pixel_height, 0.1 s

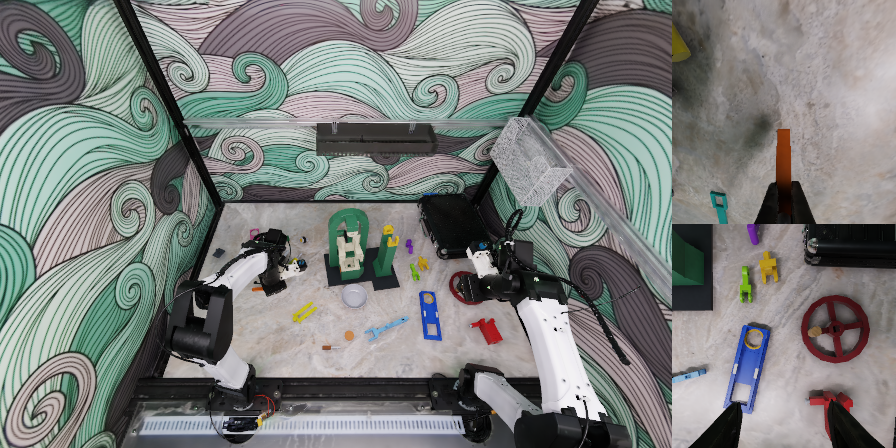R 377 697 362, -6 88 47, 99 0 14, 60. L -201 824 424, -7 99 12, 45 14 -88, 10. Camera 887, 0 76 64, 100 0 0

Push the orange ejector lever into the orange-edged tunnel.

R471286190500500500500 L271281073496509524490
